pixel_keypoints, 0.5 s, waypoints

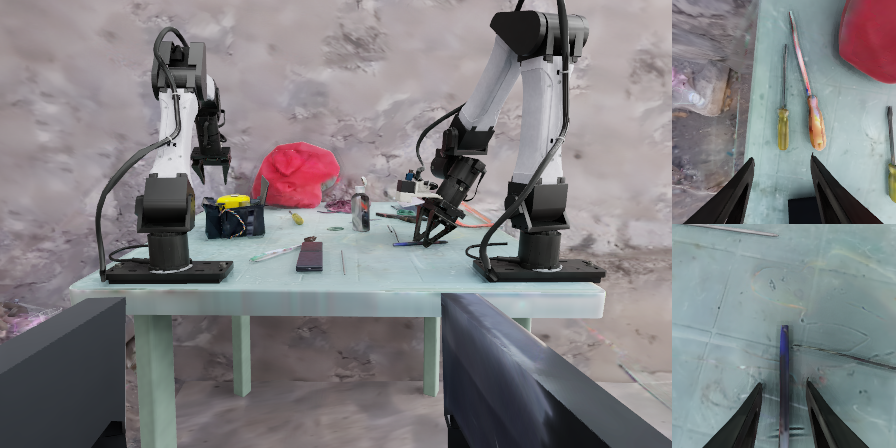R 189 32 884, -52 85 7, -19 -20 96, 41. L -350 -127 1171, -3 83 55, 99 -3 11, 55. Camera 236, 0 -98 -21

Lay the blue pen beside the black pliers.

R616452499588523523585520478 L374378500391436499368437500
